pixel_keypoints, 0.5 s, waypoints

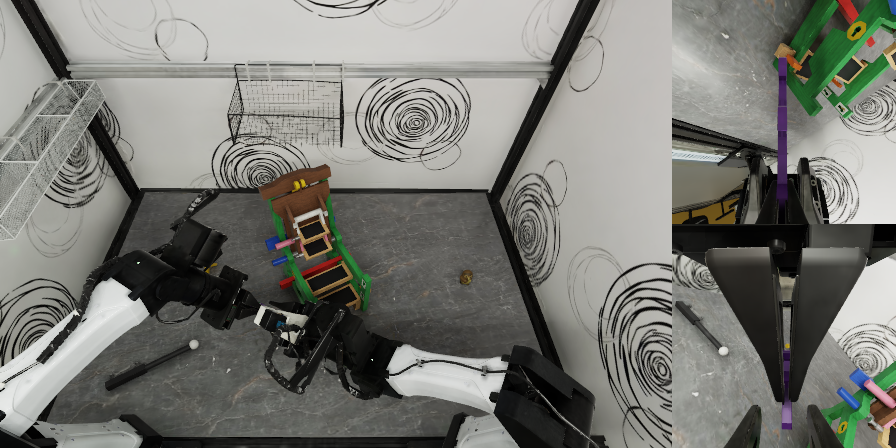R -124 175 749, -83 -24 50, 37 -91 18, 32. L -149 160 735, 60 40 70, 38 -90 18, 6. Camera 897, 1 -64 -77

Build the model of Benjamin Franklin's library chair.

R487669502435640506440627499 L371599500424618499421632501
